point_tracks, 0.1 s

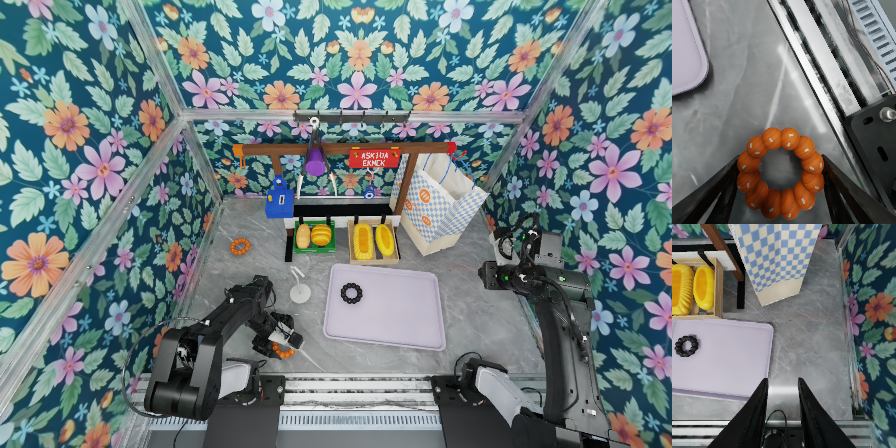R 400 129 730, -1 8 100, 100 1 1, 33. L -152 357 824, 42 72 55, -44 69 -57, 75. Camera 901, 1 -63 -78
0: (518.4, 278.0, 0.610)
1: (477.9, 272.8, 0.730)
2: (497.9, 272.9, 0.730)
10: (262.0, 322.8, 0.758)
11: (275.8, 359.7, 0.796)
12: (293.5, 329.5, 0.851)

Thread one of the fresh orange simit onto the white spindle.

0: (518.4, 278.0, 0.610)
1: (478.0, 272.8, 0.729)
2: (497.7, 272.9, 0.730)
10: (267.3, 311.5, 0.725)
11: (282.9, 346.2, 0.776)
12: (297.9, 316.0, 0.825)
